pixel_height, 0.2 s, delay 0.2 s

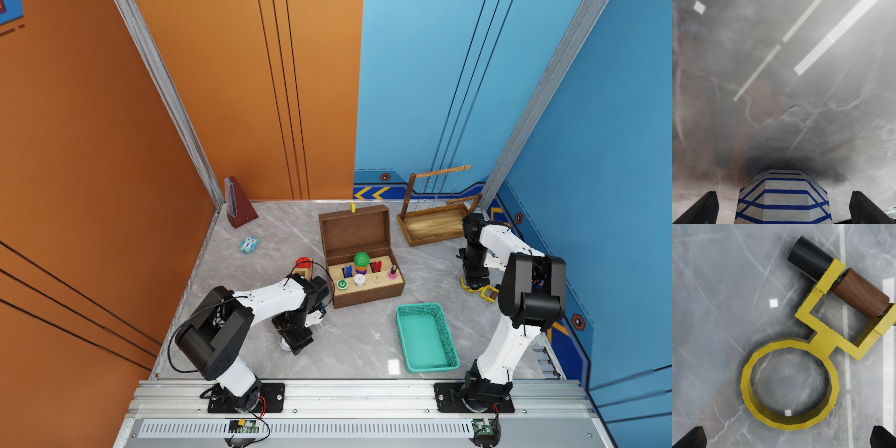R 454 826 475, 26 97 -2, -9 1 -100, 93. L -146 858 269, -23 95 -21, 64 -1 -77, 75. Camera 879, -1 76 65, 100 1 0

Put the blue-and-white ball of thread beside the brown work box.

R472275053500500500501 L288343021498501502501
